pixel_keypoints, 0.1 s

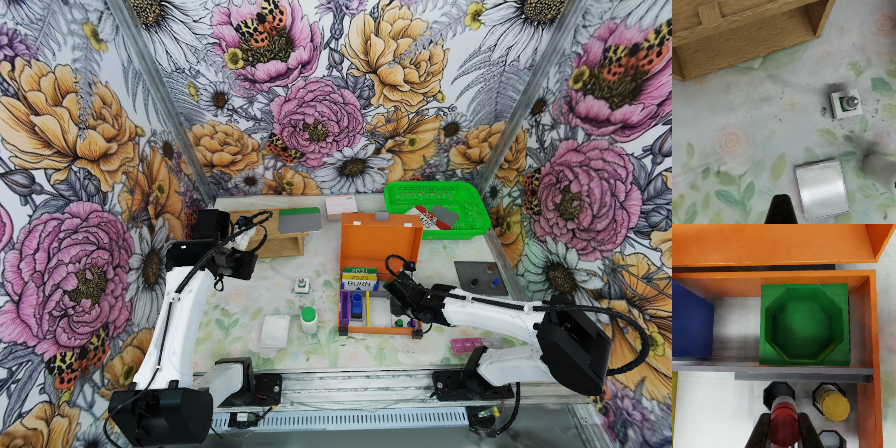R 202 234 875, -3 15 99, 100 6 2, 17. L -237 110 752, 10 22 97, 97 18 -15, 0. Camera 881, 0 -65 -76

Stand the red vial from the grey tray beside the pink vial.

R574617508560611507567611506 L390555500416564499407561501
